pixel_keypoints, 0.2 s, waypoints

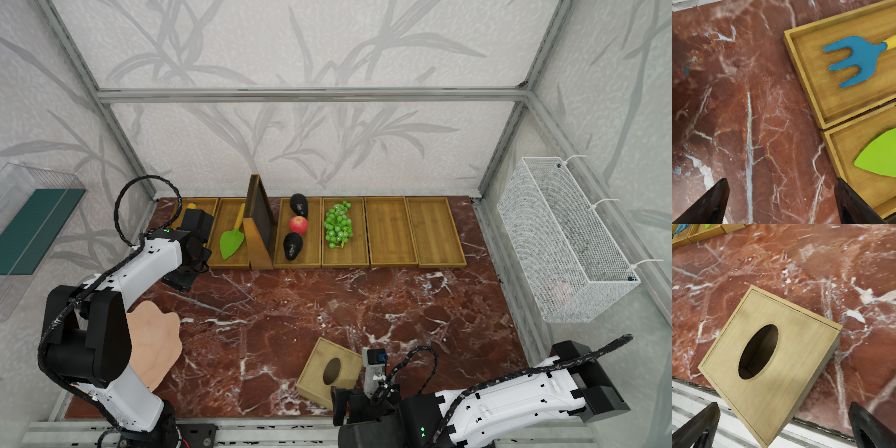R 39 345 727, -39 -3 92, 92 9 39, 93. L -392 125 913, -41 32 85, 34 -81 47, 74. Camera 886, 0 -64 -77

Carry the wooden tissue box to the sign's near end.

R540808525490744512531749519 L361577455389563465362610484
